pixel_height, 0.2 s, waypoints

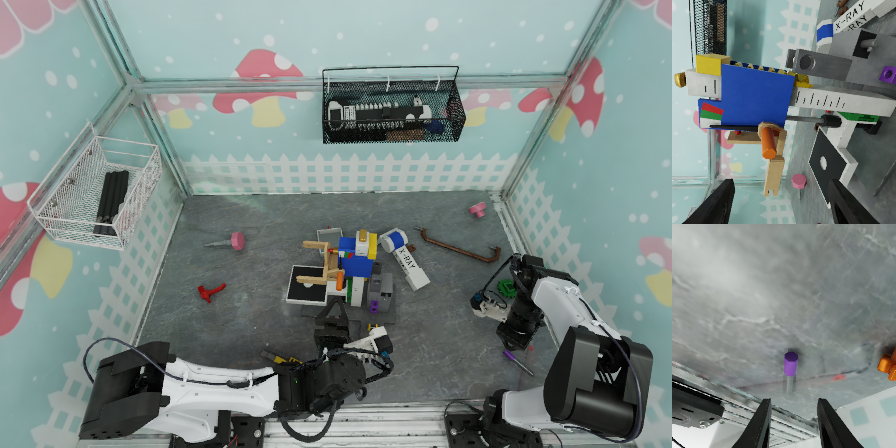R 435 822 306, 15 98 -13, 70 -1 71, 35. L 10 689 321, 14 15 98, 14 98 -17, 71. Camera 892, 0 77 63, 100 0 0

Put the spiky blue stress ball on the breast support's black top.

R513341069500500500500 L329327174471498493509
